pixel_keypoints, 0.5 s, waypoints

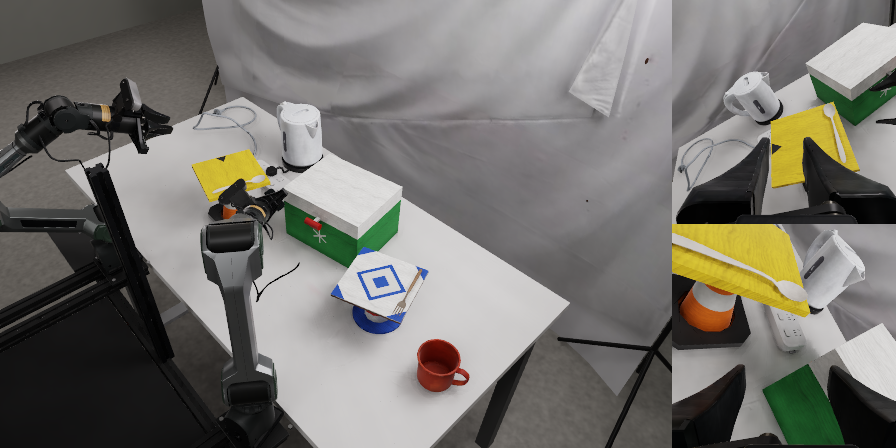R -181 -48 1350, 6 -26 96, 80 -57 -20, 63. L -401 -233 1253, 74 -2 67, 36 85 -37, 26. Camera 1037, 0 -74 -68

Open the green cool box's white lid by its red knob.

R430514496438488494470492480 L278343500332361501328342499
